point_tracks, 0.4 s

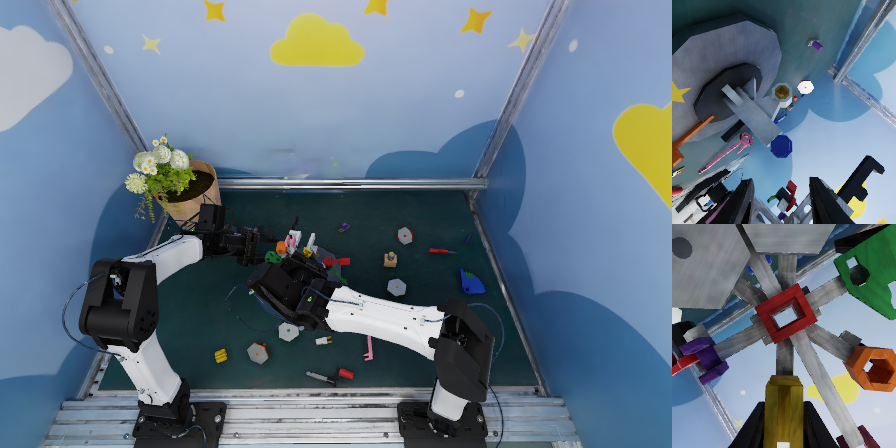R -71 69 757, 5 -52 85, -85 -48 -24, 22. L -180 72 909, 84 12 52, 18 -98 -7, 41. Camera 889, 0 -63 -77
0: (298.1, 287.8, 0.654)
1: (313.7, 257.0, 0.762)
2: (298.2, 248.9, 0.752)
10: (230.0, 245.6, 0.846)
11: (274.6, 238.7, 0.907)
12: (271.0, 259.4, 0.911)

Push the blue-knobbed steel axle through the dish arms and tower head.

0: (297.5, 286.9, 0.653)
1: (308.7, 254.0, 0.758)
2: (301.5, 250.1, 0.753)
10: (230.4, 245.9, 0.848)
11: (275.3, 239.2, 0.906)
12: (271.8, 259.8, 0.910)
